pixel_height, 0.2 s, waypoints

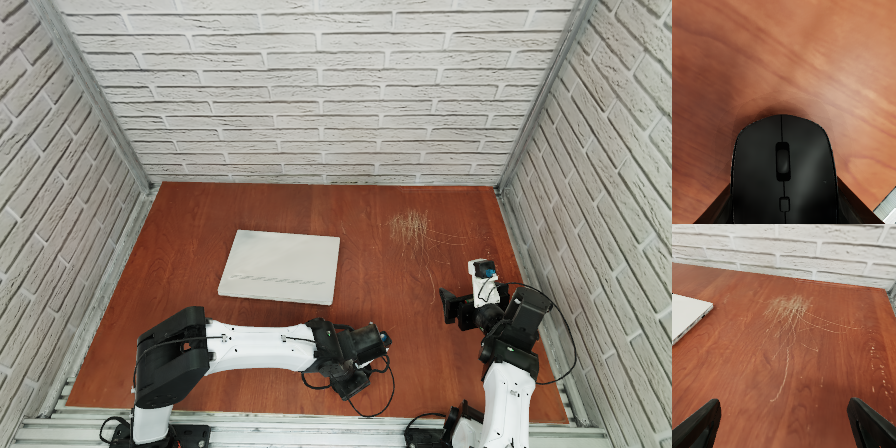R 269 748 414, -22 43 88, 97 1 24, 88. L 18 875 272, 20 97 13, 50 1 -86, 58. Camera 900, -1 78 63, 100 2 0

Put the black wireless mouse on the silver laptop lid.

R463289152500500500500 L353366072501499495489
